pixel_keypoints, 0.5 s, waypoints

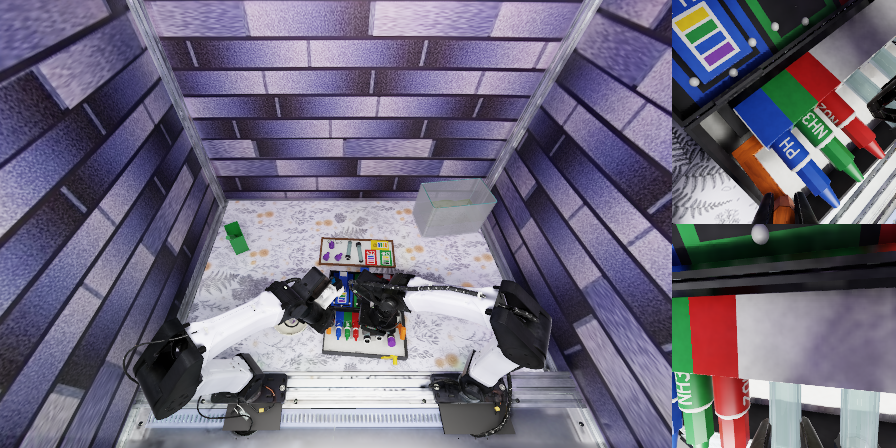R 95 321 811, -26 72 65, 95 30 5, 17. L -20 290 805, 45 52 72, 71 28 -65, 14. Camera 886, 0 -65 -76

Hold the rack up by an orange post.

R545624518527652517535657516 L472627500496647506491642495
